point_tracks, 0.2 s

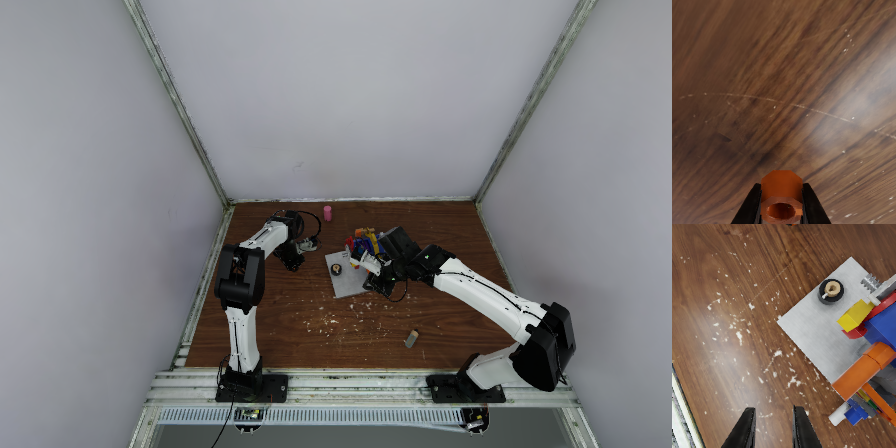R 96 172 793, -49 39 78, 47 -64 61, 26. L -161 160 1004, 2 63 77, 61 60 -51, 26. Camera 910, -2 -64 -77
0: (395.4, 272.2, 0.700)
1: (365.5, 288.4, 0.779)
2: (371.6, 276.4, 0.807)
10: (288.0, 248.6, 0.911)
11: (296.4, 271.0, 0.992)
12: (289.7, 262.5, 1.016)

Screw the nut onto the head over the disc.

0: (395.3, 272.2, 0.700)
1: (365.4, 288.4, 0.779)
2: (371.6, 276.4, 0.808)
10: (286.8, 243.4, 0.889)
11: (296.8, 264.8, 0.975)
12: (290.9, 259.2, 0.991)
